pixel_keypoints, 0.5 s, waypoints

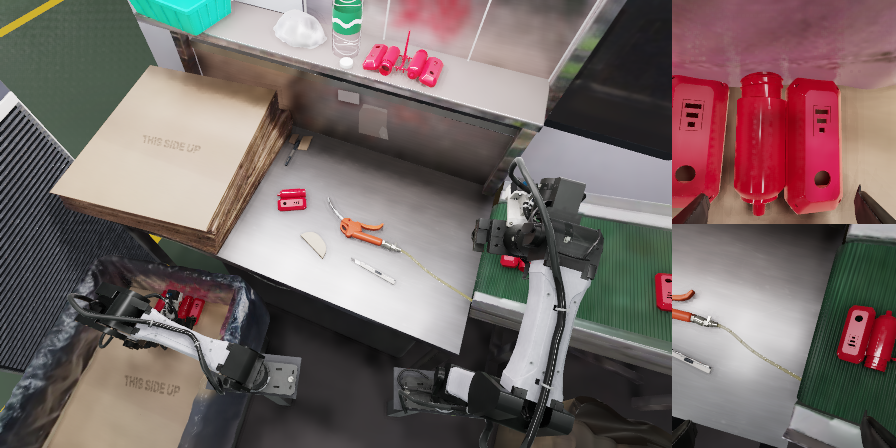R 338 29 737, 5 0 100, 99 11 -5, 92. L -517 315 1187, 11 -4 99, 98 14 -10, 82. Camera 962, 2 -51 -86

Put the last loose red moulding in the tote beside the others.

R689525501632516501689525501 L320662476355646480329639478
